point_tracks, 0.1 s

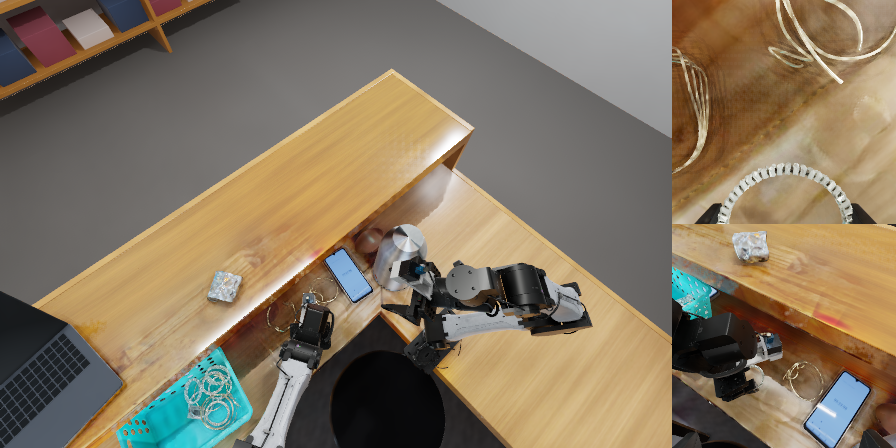R 115 134 724, -83 3 56, 27 -86 44, 79. L -70 304 1004, -2 5 100, 100 -3 2, 63. Camera 1092, 0 -45 -89
0: (449.8, 292.9, 0.656)
1: (386.7, 311.3, 0.702)
2: (396.0, 266.8, 0.746)
10: (309.4, 341.2, 0.884)
11: (326.0, 328.9, 1.005)
12: (297.3, 329.9, 1.003)

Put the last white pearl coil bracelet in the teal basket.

0: (449.7, 292.9, 0.656)
1: (386.6, 311.5, 0.702)
2: (396.0, 266.7, 0.746)
10: (296.1, 349.4, 0.842)
11: (314.9, 335.2, 0.962)
12: (286.8, 334.9, 0.961)
